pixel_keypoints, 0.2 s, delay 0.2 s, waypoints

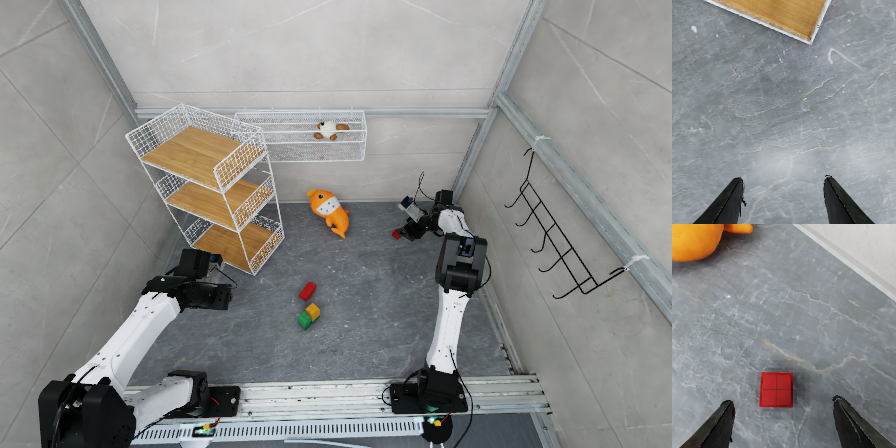R 263 11 1096, -53 12 84, 66 -57 50, 67. L -341 216 835, 3 32 95, 100 5 -5, 56. Camera 904, 0 -65 -76

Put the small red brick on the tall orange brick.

R591500509559516506573495511 L365605500399611499371609500
